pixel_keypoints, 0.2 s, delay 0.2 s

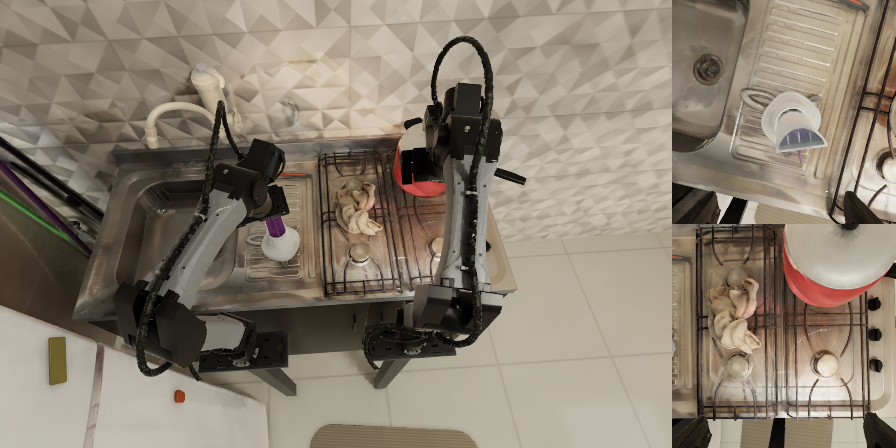R 192 -107 753, -3 6 100, 100 -6 3, 93. L -171 -29 832, -10 13 99, 95 -28 13, 76. Camera 945, -2 -50 -86

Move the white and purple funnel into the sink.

L431472520450477519415496514
